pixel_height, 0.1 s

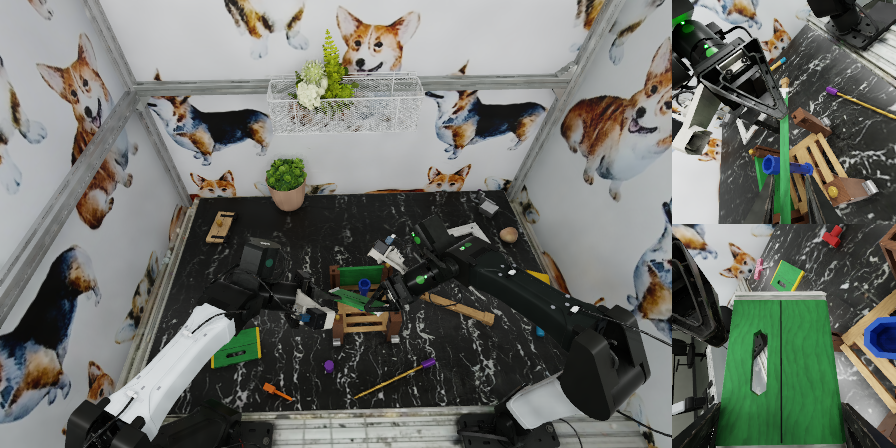R 77 684 352, -81 56 -19, 37 73 57, 86. L -13 653 336, 89 44 9, -25 66 -71, 23. Camera 891, -1 76 64, 100 1 0

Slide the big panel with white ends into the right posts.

R376303206500500500459 L340301232502498501500
